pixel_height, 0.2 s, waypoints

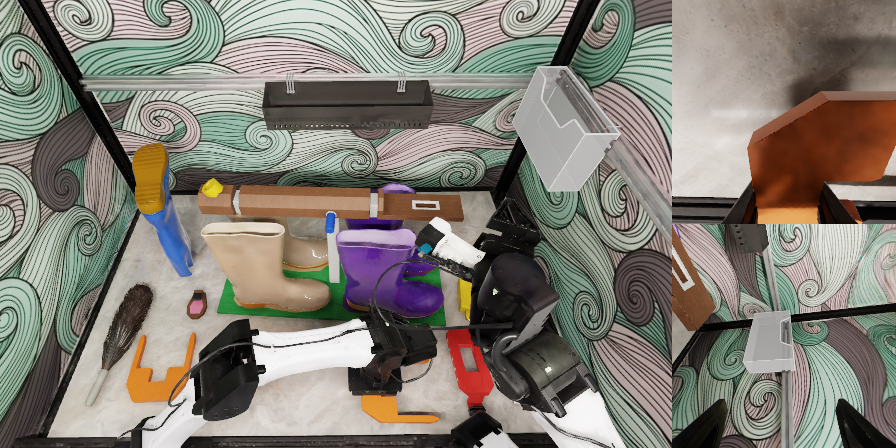R 245 461 384, 30 3 95, 14 -99 -1, 80. L 62 838 252, -3 100 -1, 100 3 0, 40. Camera 888, -1 77 64, 100 1 0

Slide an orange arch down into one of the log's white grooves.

R497224427500500500501 L372385064501500497460
